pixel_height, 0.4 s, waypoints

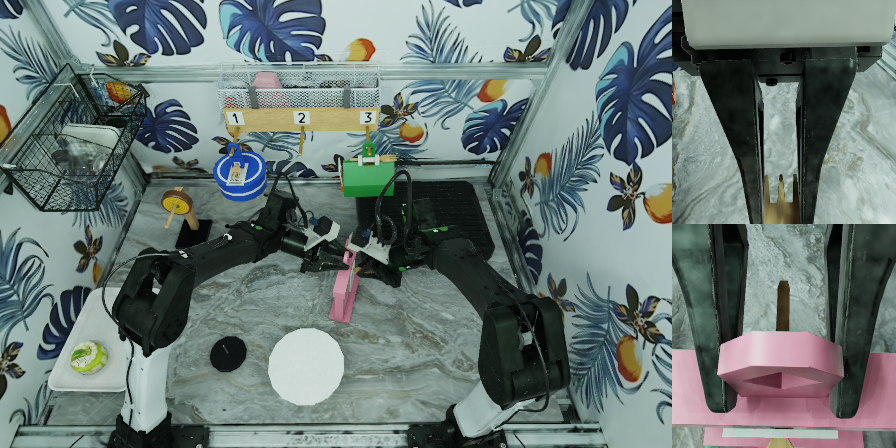R 62 743 463, -71 68 16, 22 -1 98, 20. L 18 721 474, 94 26 -23, -24 1 -97, 31. Camera 898, 0 78 63, 100 0 0

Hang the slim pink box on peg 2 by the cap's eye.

R363269155500500501491 L344260177500500500493
